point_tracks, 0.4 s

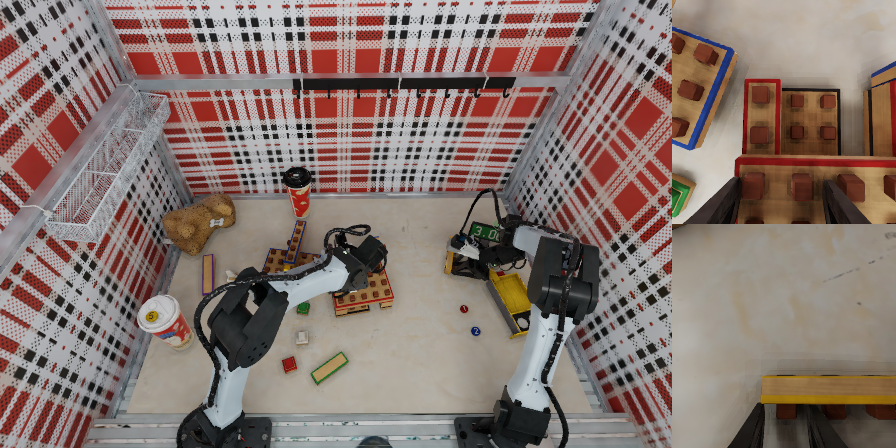R 360 131 1028, -62 35 71, 29 -73 61, 30. L 20 150 943, -8 18 98, 98 -14 11, 56. Camera 899, -1 -64 -77
0: (493.8, 256.7, 0.943)
1: (455.5, 274.7, 1.012)
2: (456.8, 261.1, 1.043)
10: (348.5, 277.6, 0.825)
11: (356.8, 276.5, 0.947)
12: (329.7, 280.8, 0.939)

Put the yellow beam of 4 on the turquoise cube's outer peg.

0: (494.2, 256.9, 0.943)
1: (456.0, 275.1, 1.013)
2: (457.4, 261.3, 1.044)
10: (348.5, 277.5, 0.825)
11: (356.8, 276.6, 0.947)
12: (329.6, 280.8, 0.939)
